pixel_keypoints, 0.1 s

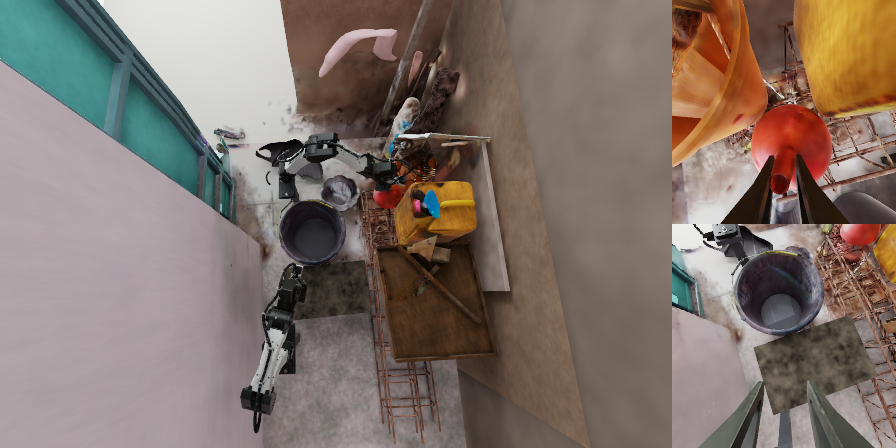R -156 235 1202, 12 -34 93, 98 22 -5, 44. L 269 -184 1459, 56 28 78, -18 96 -22, 22. Camera 1711, 0 -23 -97

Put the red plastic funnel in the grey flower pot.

R455610500454582500471588500 L541428487552447489552439487
